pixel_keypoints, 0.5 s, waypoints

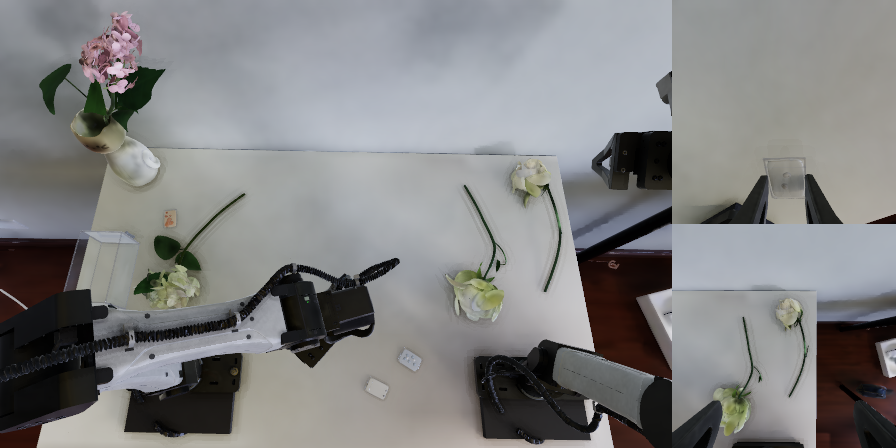R 404 -81 542, 0 -12 99, 100 2 0, 94. L -56 196 707, -4 36 93, 74 64 -22, 27. Camera 786, 1 -35 -94

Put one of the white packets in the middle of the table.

L473568591477601580471577578
